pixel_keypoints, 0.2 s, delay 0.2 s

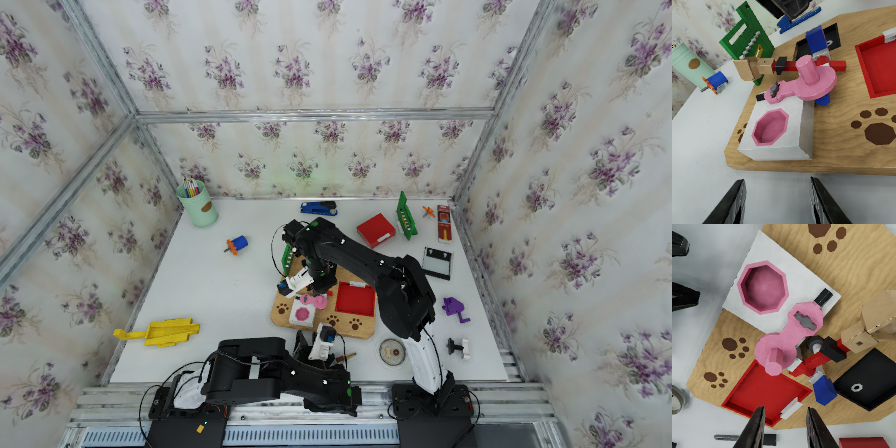R -44 181 840, 2 64 77, -43 -69 59, 28. L -80 316 819, -24 -51 83, 87 26 42, 44. Camera 887, 0 -64 -77

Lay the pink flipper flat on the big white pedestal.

R481539505476583503480566501 L454670455450626467424634453
